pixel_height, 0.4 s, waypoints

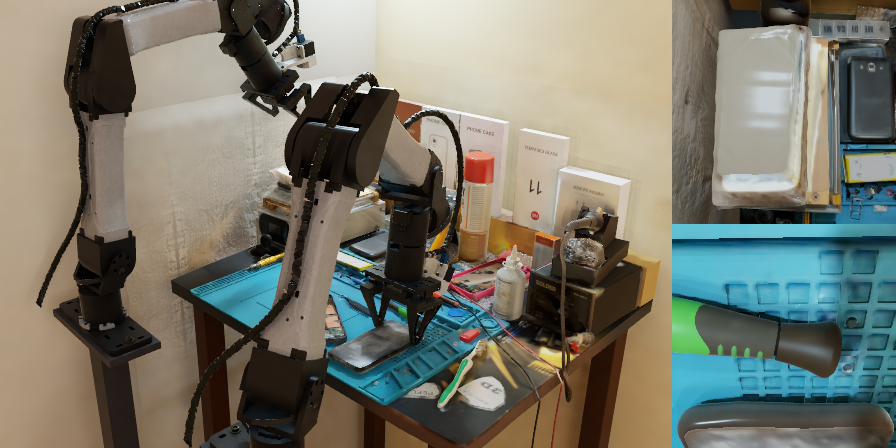R 92 569 976, -8 99 -8, 70 0 -71, 72. L -85 320 1325, 41 82 40, 70 0 -72, 92. Camera 592, 0 38 93, 100 0 0

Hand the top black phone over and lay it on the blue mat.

R396329022499500500488 L290115271500500500501
